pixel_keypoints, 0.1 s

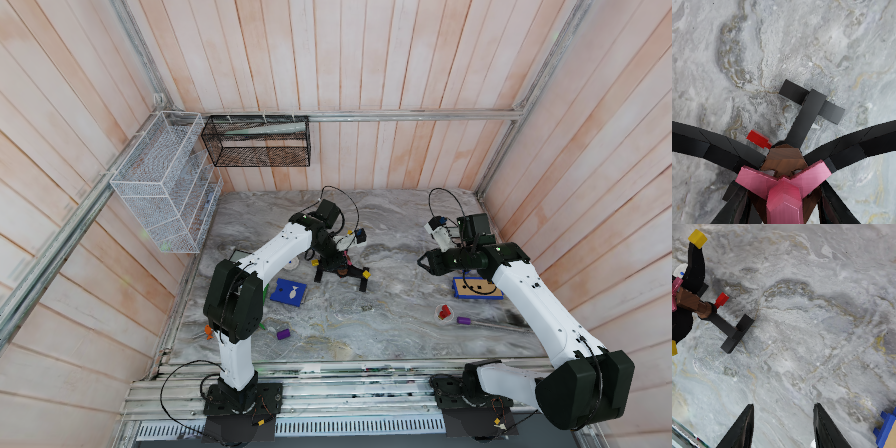R 258 104 803, -41 15 90, 88 -19 43, 41. L 17 114 879, 44 47 77, 28 74 -61, 45. Camera 880, 0 -63 -78

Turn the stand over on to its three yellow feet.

R622550497578559485596559494 L489529459512562465510540453
